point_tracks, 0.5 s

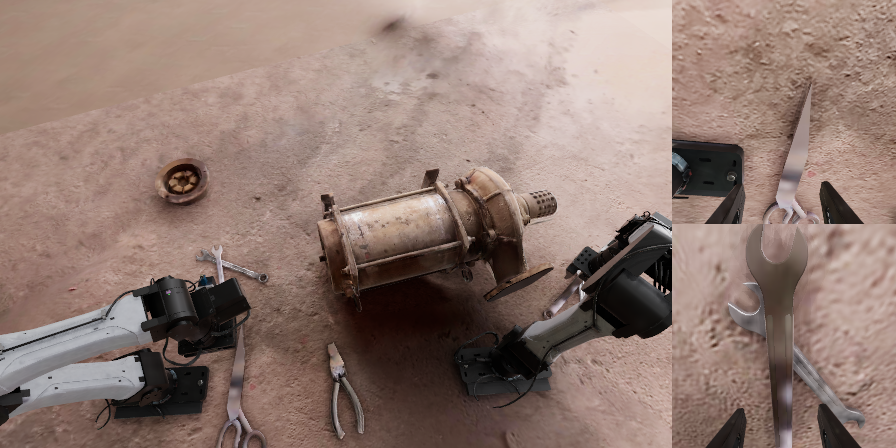R 592 143 862, 4 49 87, 67 63 -38, 52. L -245 249 745, 1 51 86, 98 -16 8, 55. Camera 864, -1 -50 -86
0: (610.7, 263.7, 0.758)
1: (565.8, 272.9, 0.876)
2: (593.4, 293.4, 0.849)
10: (200.4, 327.8, 0.642)
11: (237.6, 339.0, 0.749)
12: (201.8, 345.6, 0.742)

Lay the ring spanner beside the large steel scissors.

0: (604.7, 266.9, 0.772)
1: (561.2, 275.3, 0.891)
2: (588.3, 296.3, 0.862)
10: (197.1, 284.6, 0.680)
11: (232.8, 301.4, 0.787)
12: (197.9, 307.7, 0.779)
